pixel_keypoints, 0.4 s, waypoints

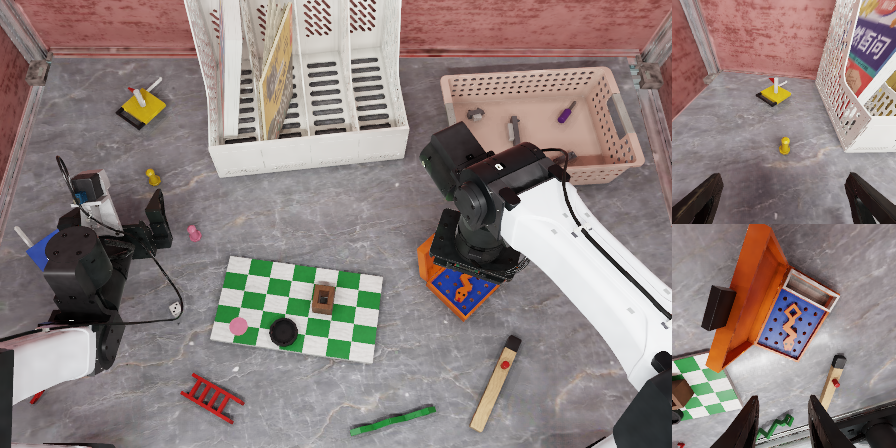R 178 56 760, 8 38 92, 93 30 -21, 38. L -311 -34 835, -5 -73 68, 100 -10 -2, 94. Camera 847, -1 -42 -91

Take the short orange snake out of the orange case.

R638566579613577573643613570 L274560500
